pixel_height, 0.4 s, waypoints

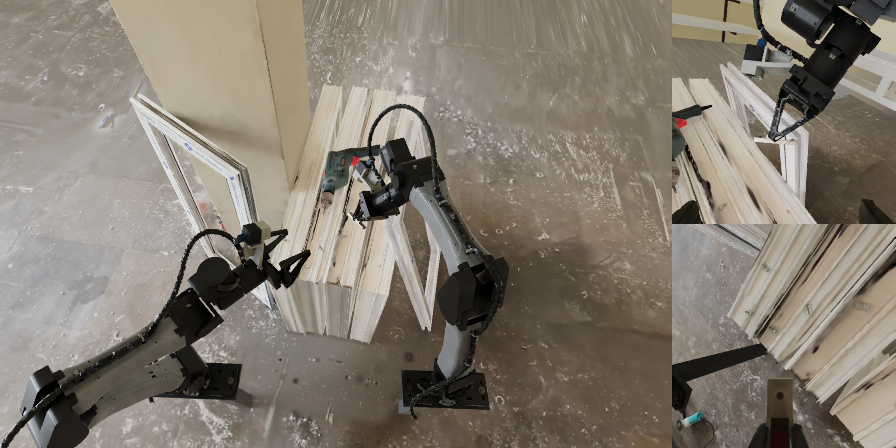R 60 768 478, -56 83 8, 78 49 39, 12. L -87 695 363, 76 3 65, 64 -24 -73, 81. Camera 1593, 0 86 51, 100 -1 0

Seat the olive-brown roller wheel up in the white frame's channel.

R372202841515531461488 L252265904481494517501
